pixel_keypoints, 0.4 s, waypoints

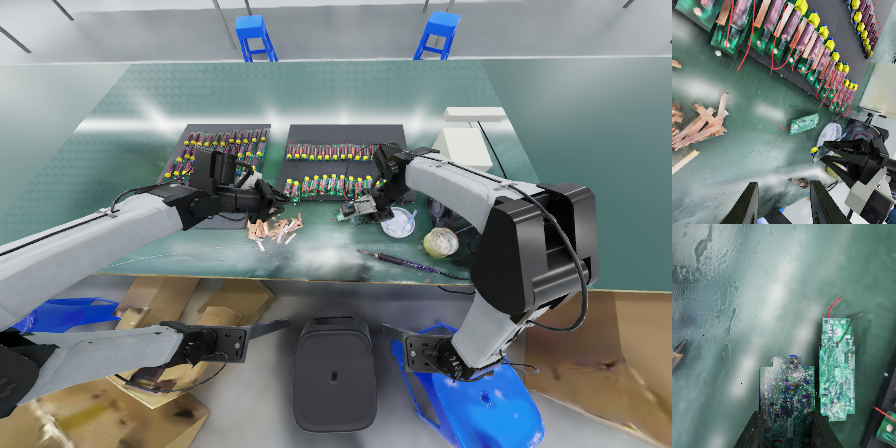R 84 -20 589, -39 44 81, -34 -88 31, 30. L -146 -56 530, 63 -3 78, 60 -62 -51, 35. Camera 591, -3 -41 -91

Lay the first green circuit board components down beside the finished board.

R540465514522504514517487509 L406467502454459498443482505
